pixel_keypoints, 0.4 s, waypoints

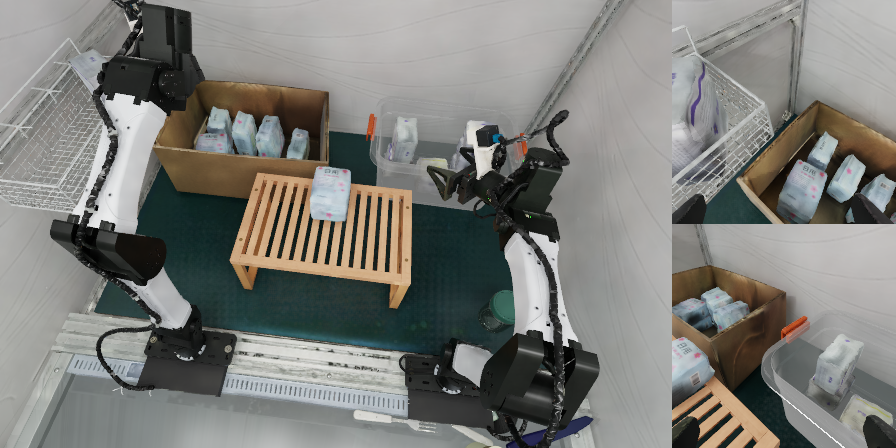R 234 -131 739, -57 -57 60, 82 -46 34, 91. L -345 -301 696, -51 -41 75, 83 -46 31, 84. Camera 879, 3 -53 -85

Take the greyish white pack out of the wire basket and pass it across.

R646474454572462385598403416 L269249450283229448233264445
